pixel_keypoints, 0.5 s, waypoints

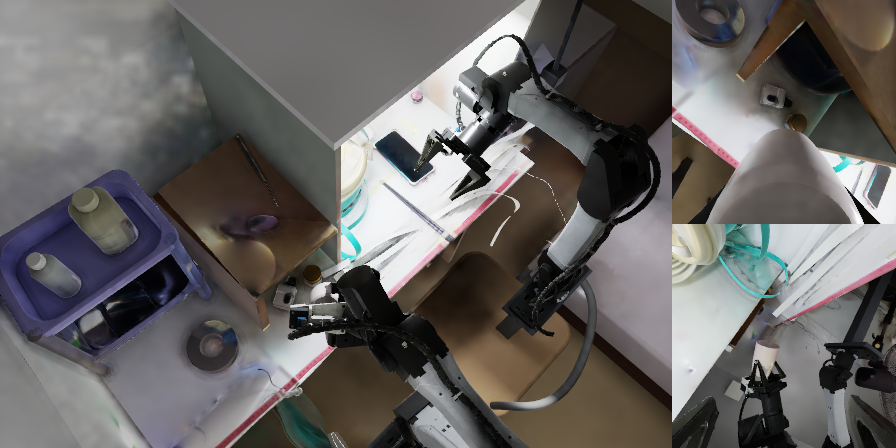R 198 -85 1058, -63 72 28, 77 56 29, 93. L -11 148 967, -49 -6 87, 6 -100 -4, 64. Camera 1131, 0 -44 -90

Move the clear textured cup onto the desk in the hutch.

R627384522565426504606482490 L568599540557500491533543529
